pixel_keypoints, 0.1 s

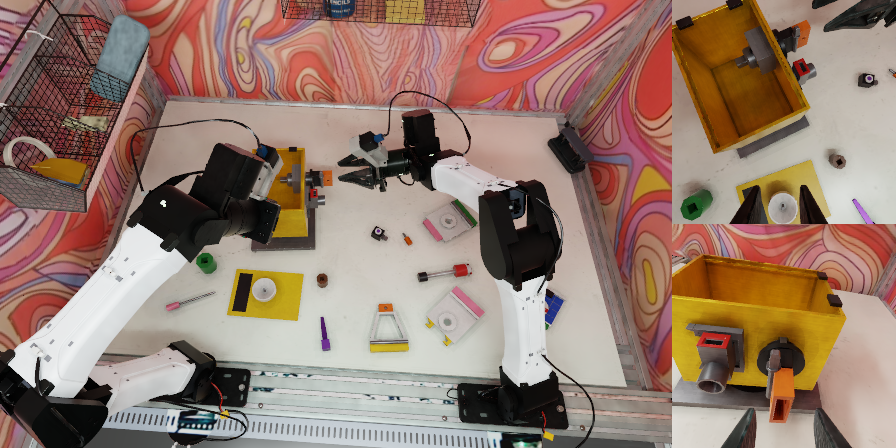R 16 -117 889, -97 12 22, -3 -93 36, 35. L -124 -21 719, 24 -7 97, 92 34 -20, 25. Camera 853, 0 -48 -88

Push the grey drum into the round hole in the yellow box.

R555414517502441514501416517 L399488500443490499419475501
